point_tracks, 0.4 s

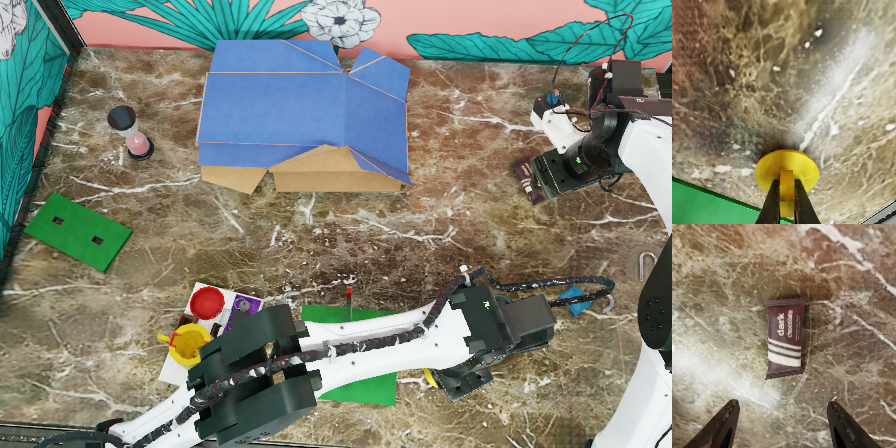R 343 -71 904, -8 19 98, 93 -34 14, 60. L 154 209 829, 2 42 91, 45 81 -38, 9. Camera 873, -2 -42 -91
0: (593.5, 155.3, 0.786)
1: (531.5, 187.0, 0.898)
2: (576.3, 170.2, 0.909)
10: (457.2, 350.4, 0.720)
11: (448.2, 377.7, 0.823)
12: (437.8, 359.7, 0.834)

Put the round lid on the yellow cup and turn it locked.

0: (593.5, 155.2, 0.786)
1: (531.5, 186.9, 0.898)
2: (576.3, 170.2, 0.909)
10: (441.2, 371.7, 0.657)
11: (429.6, 395.9, 0.762)
12: (421.3, 382.5, 0.769)
